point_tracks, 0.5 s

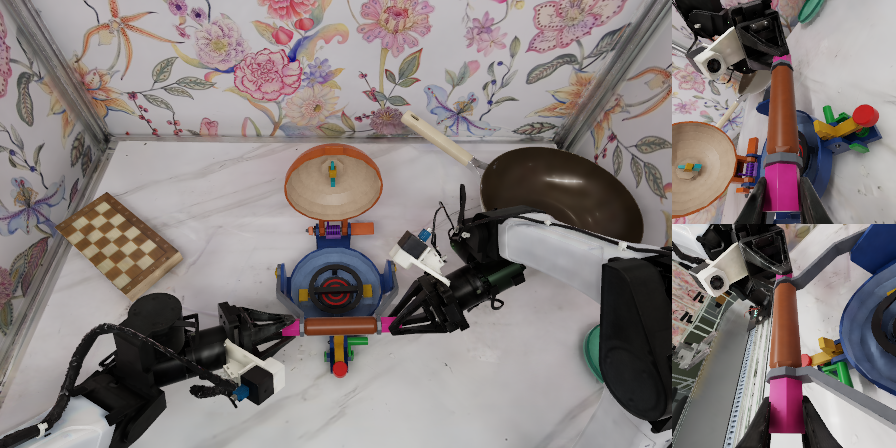R 91 149 596, -88 48 5, -5 -19 98, 22. L -75 155 587, 88 -14 46, 0 95 30, 24. Camera 696, 1 -58 -81
0: (468.6, 285.8, 0.590)
1: (399.7, 329.5, 0.575)
2: (394.3, 317.5, 0.616)
10: (201.4, 351.9, 0.533)
11: (285.8, 341.6, 0.594)
12: (284.8, 315.5, 0.581)

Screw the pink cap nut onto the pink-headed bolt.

0: (467.8, 285.9, 0.594)
1: (399.2, 328.6, 0.579)
2: (394.2, 318.2, 0.617)
10: (200.8, 354.0, 0.532)
11: (285.2, 339.6, 0.593)
12: (284.0, 316.8, 0.580)
